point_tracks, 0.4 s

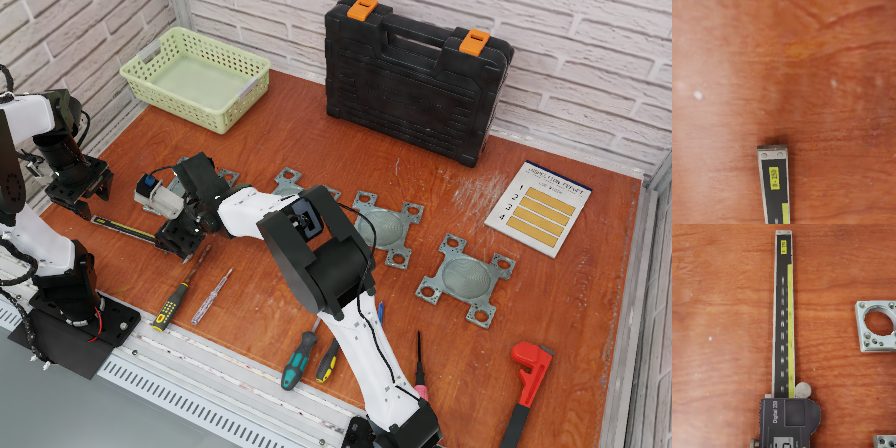R -310 13 1020, -69 20 69, 35 -74 57, 60. L -470 -34 1065, 3 60 80, 39 -74 55, 51. Camera 882, 0 -60 -80
0: (203.4, 217.7, 0.937)
1: (158.3, 247.4, 0.998)
2: (180.7, 215.3, 1.043)
10: (68.7, 164.0, 0.969)
11: (106.0, 193.6, 1.084)
12: (82.9, 220.1, 1.045)

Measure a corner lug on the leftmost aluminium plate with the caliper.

0: (203.2, 217.4, 0.937)
1: (158.1, 246.8, 0.998)
2: (181.0, 214.7, 1.044)
10: (67.1, 163.4, 0.969)
11: (102.9, 193.0, 1.085)
12: (80.0, 219.6, 1.045)
